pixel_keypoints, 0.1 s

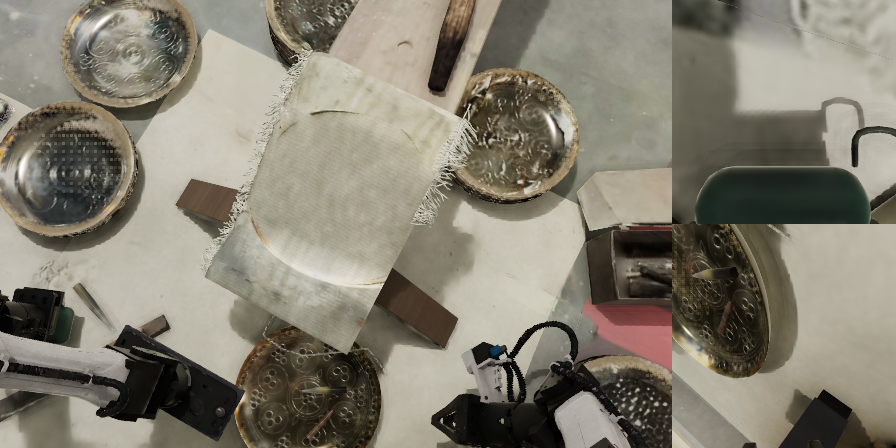R 165 302 859, -61 23 76, 78 35 52, 22. L -493 175 980, -2 21 98, 12 -97 21, 65. Camera 1039, 0 -22 -98

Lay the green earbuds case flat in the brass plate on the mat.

R673798500597790498617797501 L171641435217628439207667447
